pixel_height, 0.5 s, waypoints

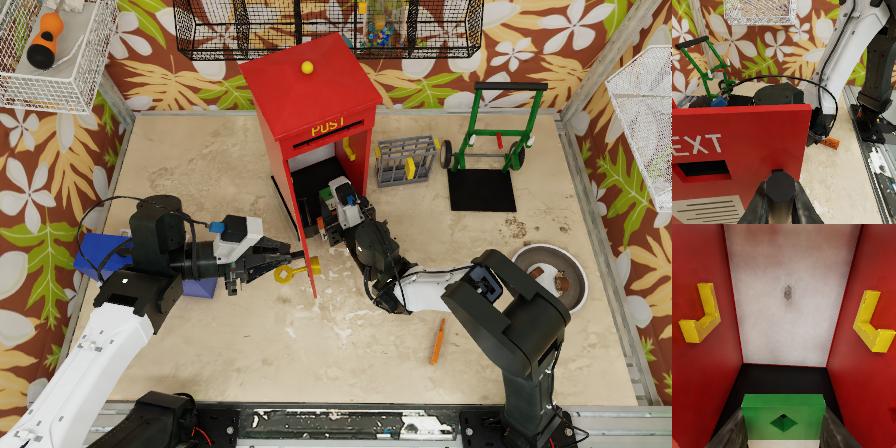R -19 723 429, -44 10 89, 89 -4 45, 46. L -92 599 251, 96 21 17, 17 0 -99, 16. Camera 855, -1 89 45, 100 2 0

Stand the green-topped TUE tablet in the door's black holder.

R338185235505439509495 L284254256500500500485
